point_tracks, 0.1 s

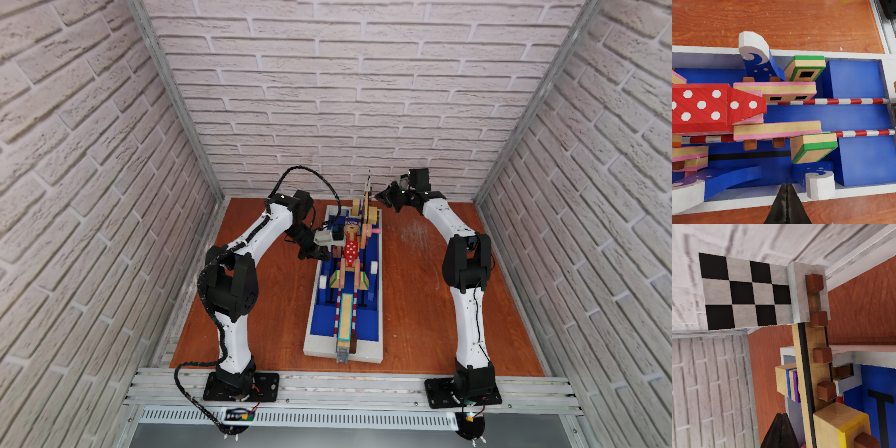R 156 -104 1024, -70 -10 70, 49 65 58, 0. L -28 109 841, 59 64 49, -13 67 -73, 0. Camera 890, 1 -63 -78
0: (405.3, 197.6, 0.940)
1: (376.3, 194.7, 1.018)
2: (378.3, 198.5, 1.030)
10: (302.0, 234.8, 0.782)
11: (326.5, 261.4, 0.834)
12: (327.5, 256.5, 0.848)

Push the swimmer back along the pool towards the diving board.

0: (411.3, 194.0, 0.907)
1: (379.5, 194.8, 0.981)
2: (381.1, 199.7, 0.988)
10: (302.0, 234.8, 0.782)
11: (326.4, 261.5, 0.834)
12: (327.4, 256.5, 0.848)
